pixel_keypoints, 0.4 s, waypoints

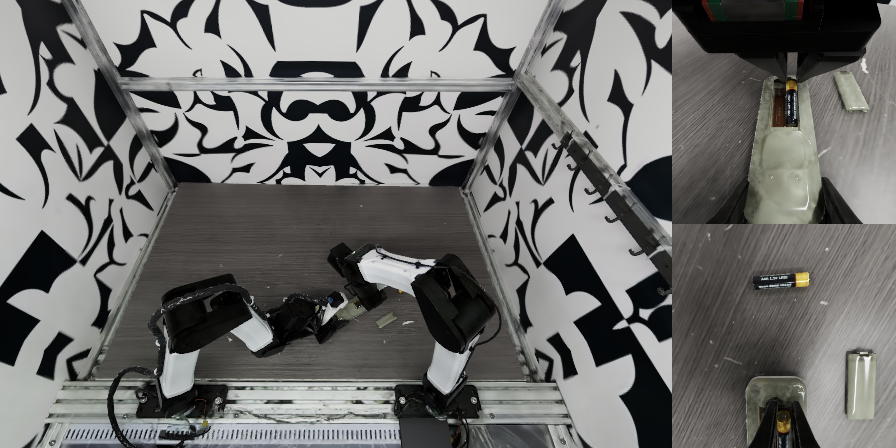R 105 211 900, 28 46 84, 49 69 -54, 9. L 13 260 892, 76 -3 65, 49 69 -54, 50. Camera 871, 1 -62 -78

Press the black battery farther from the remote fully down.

R526591499532607496536615501 L470650500510648503500622497
